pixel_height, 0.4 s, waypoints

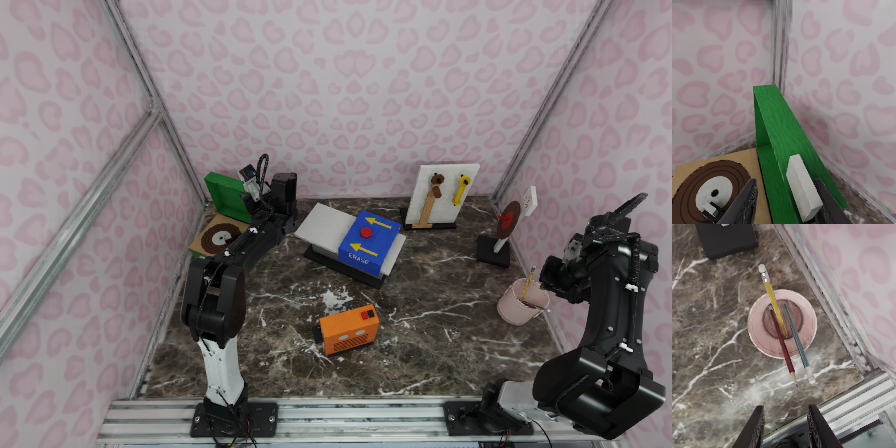R 511 660 345, 14 97 22, 84 0 -54, 31. L -253 638 642, -71 23 67, 67 -9 74, 40. Camera 887, 0 77 64, 100 0 0

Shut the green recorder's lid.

R551289227500500500499 L237208243534495467497
